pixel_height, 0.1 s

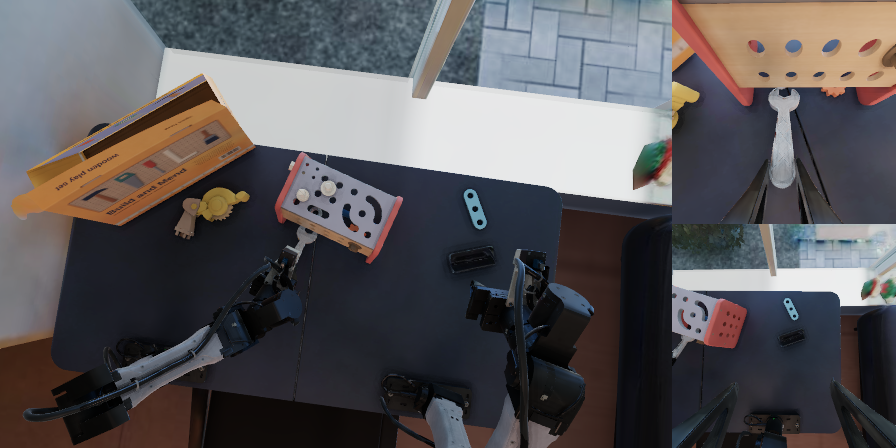R 288 826 -31, 6 87 48, 99 1 -14, 92. L -112 1058 8, 28 75 60, 91 0 -42, 24. Camera 1144, 0 99 10, 100 0 0

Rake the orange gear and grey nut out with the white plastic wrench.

R502290318 L292264075498502503476
